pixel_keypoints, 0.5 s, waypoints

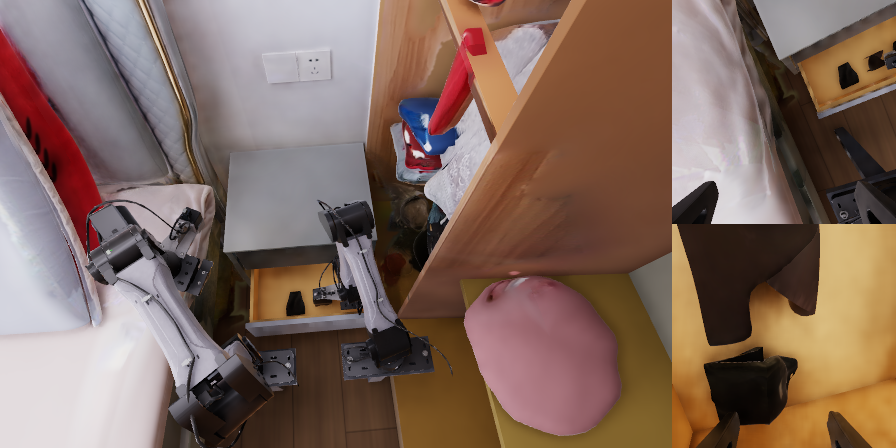R 44 218 1159, -1 20 98, -8 -98 20, 59. L -312 91 745, -2 16 99, 94 35 -4, 91. Camera 903, -2 -47 -88

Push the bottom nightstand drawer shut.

R516594430516617436514573438 L323561500376580500325550500
